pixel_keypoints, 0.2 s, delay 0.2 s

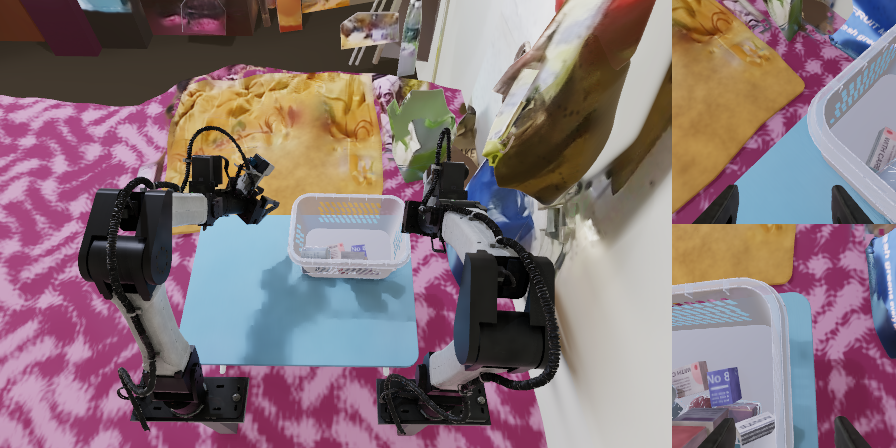R 183 -8 917, -10 1 99, 98 14 10, 54. L -165 -63 982, 58 -12 81, 69 60 -41, 55. Camera 952, 1 -55 -83

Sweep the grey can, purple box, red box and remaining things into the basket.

R602489484564486484599492487 L392467500442476498421447502
